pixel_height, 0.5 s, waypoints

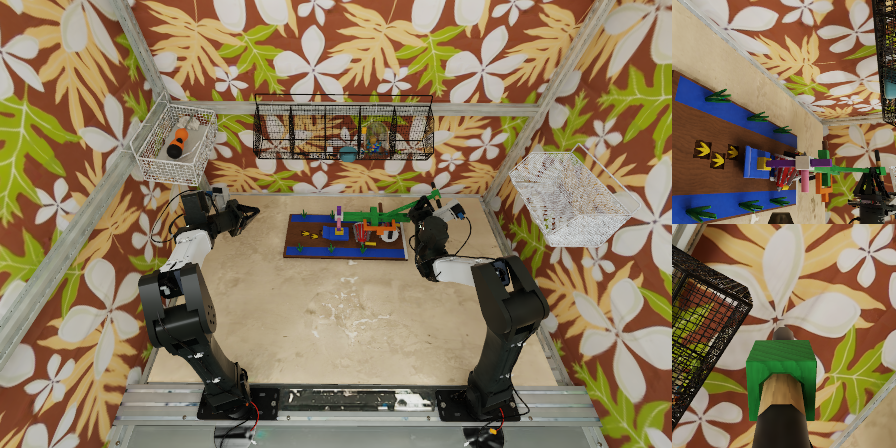R 286 662 636, 17 -5 98, 57 82 -6, 12. L -240 666 590, 65 34 68, 44 -90 3, 0. Camera 874, 1 78 63, 100 -1 0

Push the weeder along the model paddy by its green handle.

R426201210501501500488 L256211209500500500500
